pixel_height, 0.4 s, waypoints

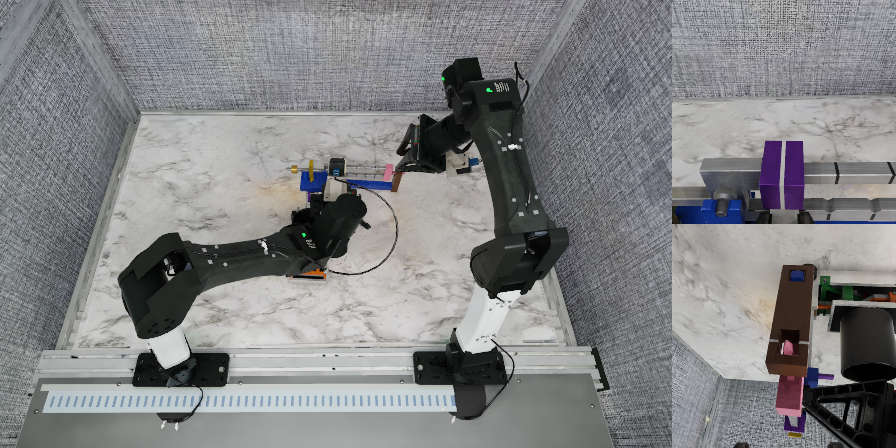R 146 643 507, -54 83 16, -12 12 -99, 35. L 16 707 501, 6 22 97, 100 -2 -6, 12. Camera 923, 2 87 48, 100 -2 0

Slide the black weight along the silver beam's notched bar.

R402160280499500500499 L339178218502501500497
